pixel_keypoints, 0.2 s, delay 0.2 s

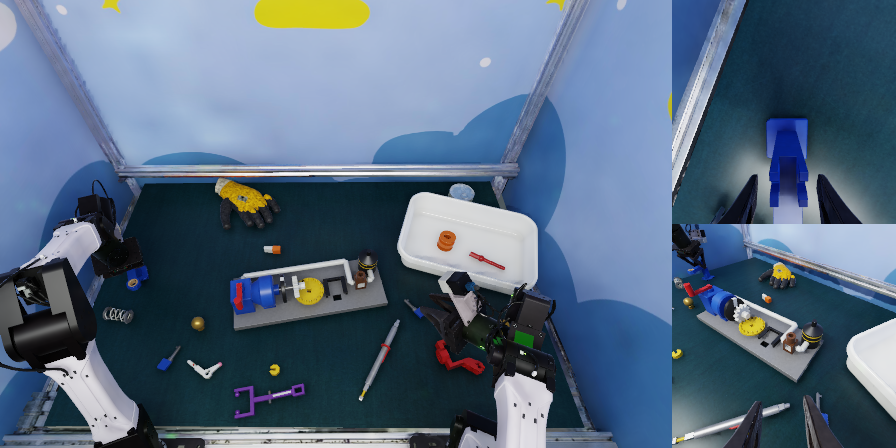R 188 160 758, -65 -27 71, 71 -54 45, 28. L -521 108 967, -13 39 91, 90 -33 28, 43. Camera 883, 0 -64 -77

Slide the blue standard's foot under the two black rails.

R651663500586634498603608502 L278542517308557515285569518
